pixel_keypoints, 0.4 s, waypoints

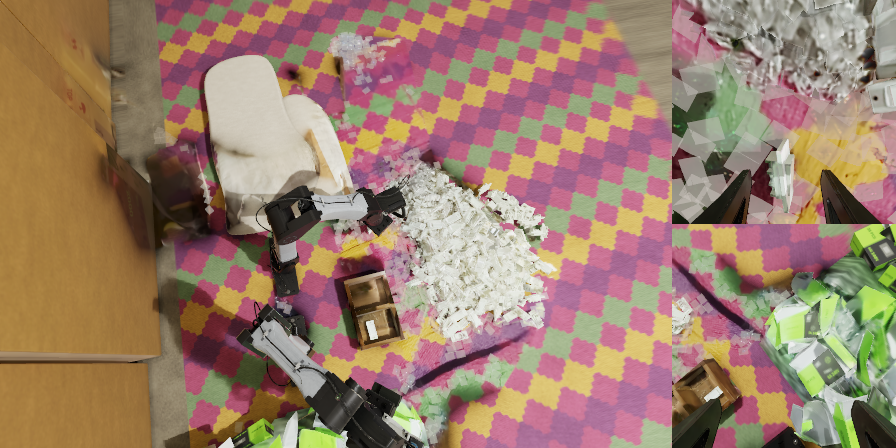R 105 437 885, 43 48 76, -46 85 -28, 92. L 132 -7 1324, 19 16 97, 71 66 -25, 51. Camera 1292, 0 -32 -95

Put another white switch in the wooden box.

L534493517545514516527491516
